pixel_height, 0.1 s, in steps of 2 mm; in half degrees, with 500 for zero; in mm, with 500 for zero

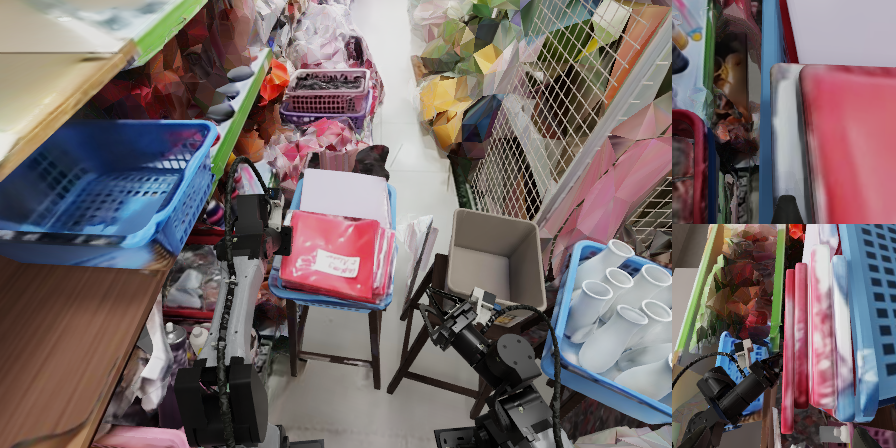R 171 644 329, -59 -2 81, 0 100 2, 76. L -157 641 509, 11 71 70, 99 0 -15, 0. Camera 1603, -2 76 65, 100 3 0

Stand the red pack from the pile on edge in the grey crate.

R428301479500500500499 L291237481500497500500
